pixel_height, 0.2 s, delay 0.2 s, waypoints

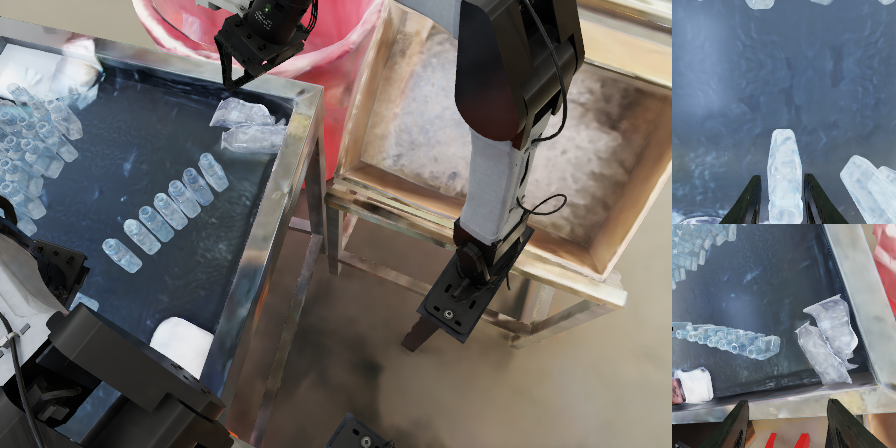R -123 555 439, -48 87 -13, 52 40 75, 57. L -365 665 159, -17 98 6, 27 -1 96, 32. Camera 732, 0 93 37, 100 0 0

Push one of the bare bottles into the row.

R245075177500500500501 L069300054499500498499
